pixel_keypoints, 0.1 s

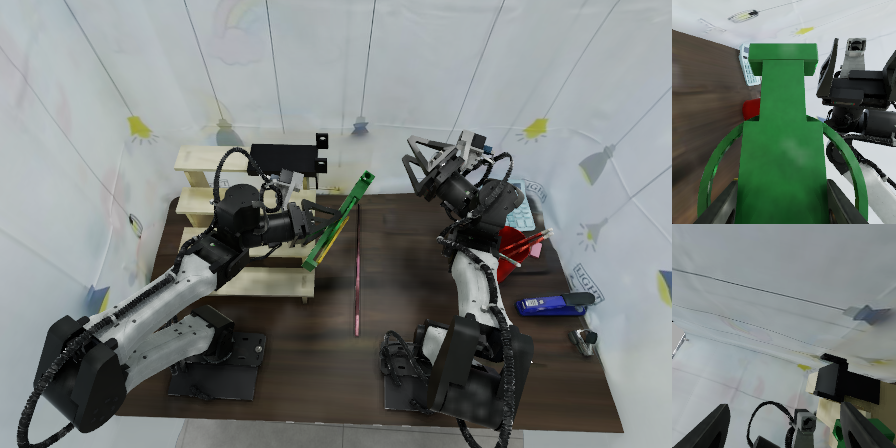R 142 -136 686, -68 -70 22, 5 26 97, 75. L -9 -8 725, 94 -15 30, 24 -29 -92, 56. Camera 855, 0 -51 -86

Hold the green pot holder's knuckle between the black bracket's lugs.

R609471508558407493551432488 L421503468484481454484488407
